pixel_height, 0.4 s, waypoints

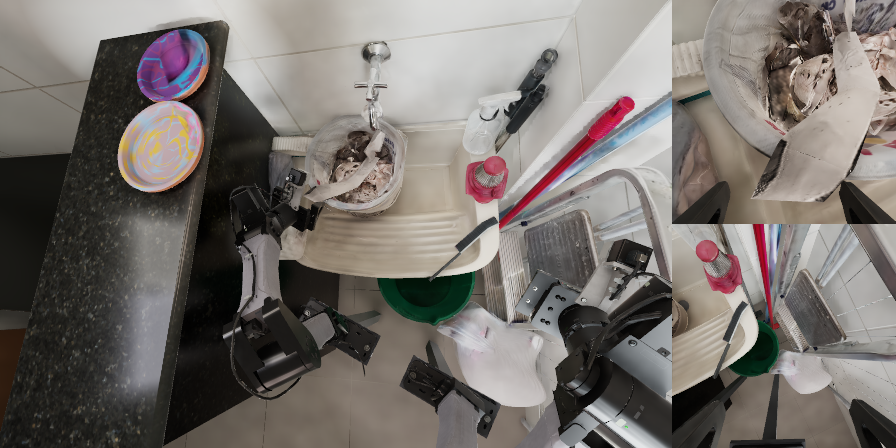R 225 568 9, 23 88 41, 89 -1 -46, 92. L -258 781 262, 33 72 61, 87 3 -50, 79. Camera 1080, -22 95 23, 97 23 0

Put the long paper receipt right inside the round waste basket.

R571296512 L312203280494498499501
